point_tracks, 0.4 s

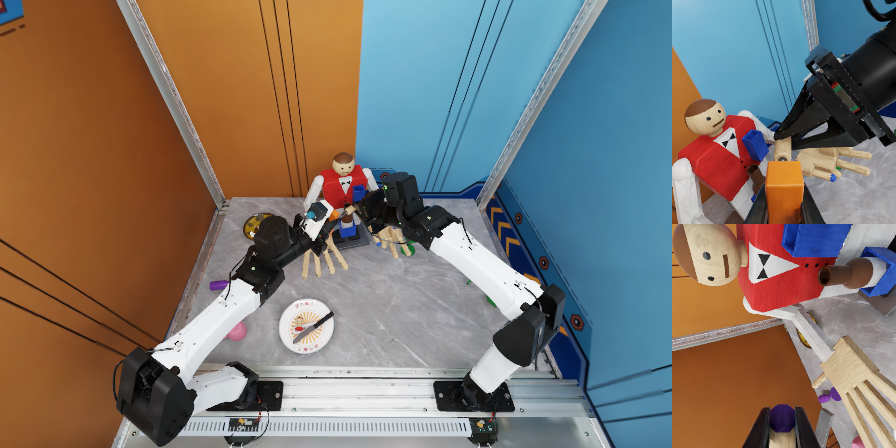R 57 -47 763, -57 -18 80, 31 86 41, 17. L -7 -13 707, 71 -49 50, 67 70 -26, 18. Camera 885, -1 -64 -77
0: (387.8, 213.8, 0.666)
1: (354.9, 201.2, 0.755)
2: (358.5, 213.1, 0.770)
10: (296.6, 243.5, 0.647)
11: (338.3, 224.0, 0.702)
12: (328.4, 213.7, 0.712)

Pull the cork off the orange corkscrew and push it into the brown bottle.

0: (390.5, 212.1, 0.671)
1: (360.0, 201.8, 0.766)
2: (361.9, 208.2, 0.774)
10: (293.5, 244.6, 0.638)
11: (333.4, 221.4, 0.694)
12: (328.1, 215.9, 0.699)
